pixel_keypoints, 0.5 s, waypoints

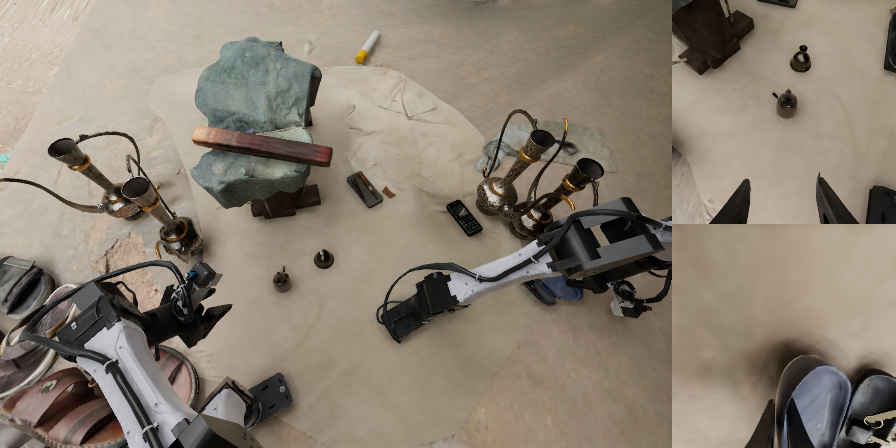R 597 145 831, -21 45 87, -82 41 -41, 7. L -233 151 651, 49 -13 86, 74 58 -33, 45. Camera 823, 0 -48 -88

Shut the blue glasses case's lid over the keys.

R787565481745587481742593486 L326650500394632499372597501
